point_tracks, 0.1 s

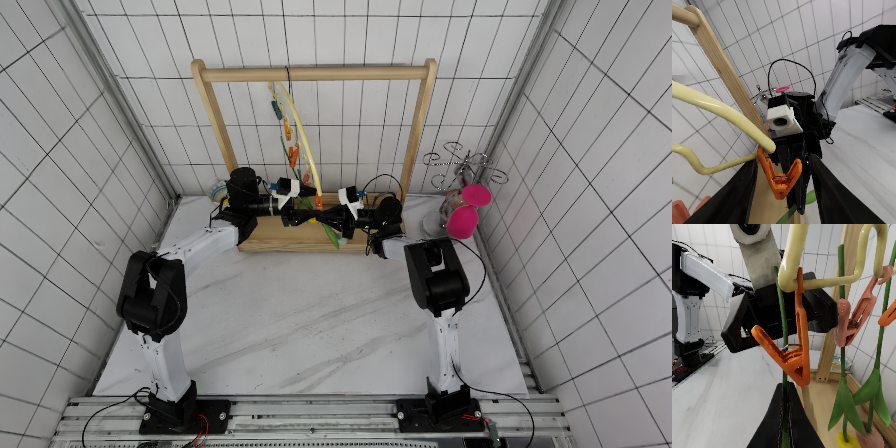R -42 -20 854, -99 -5 -9, -2 -80 60, 3. L -47 -54 799, 100 -5 6, 7 94 -34, 53. Camera 879, 0 -64 -76
0: (364.3, 218.8, 0.865)
1: (320.6, 220.1, 0.847)
2: (320.7, 213.3, 0.861)
10: (269.8, 204.9, 0.792)
11: (318.3, 216.0, 0.786)
12: (316.8, 189.6, 0.811)

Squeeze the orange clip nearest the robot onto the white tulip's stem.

0: (365.7, 218.6, 0.869)
1: (322.2, 219.2, 0.855)
2: (322.4, 213.4, 0.867)
10: (270.0, 204.5, 0.794)
11: (318.3, 215.2, 0.788)
12: (316.9, 189.7, 0.815)
